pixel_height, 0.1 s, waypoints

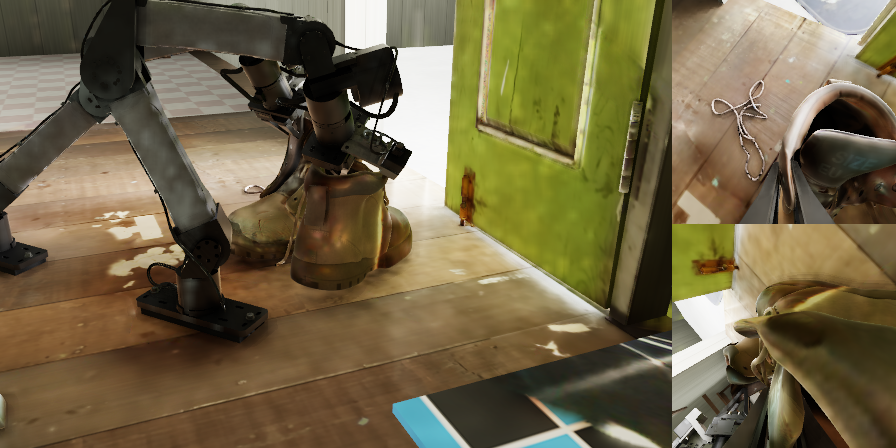R 11 298 976, 15 77 62, -44 61 -65, 22. L -79 298 1203, 30 81 51, 82 7 -57, 12. Camera 493, 0 38 93, 100 0 0

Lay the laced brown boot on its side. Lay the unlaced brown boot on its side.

R347162202505499495478 L296122214501499493488
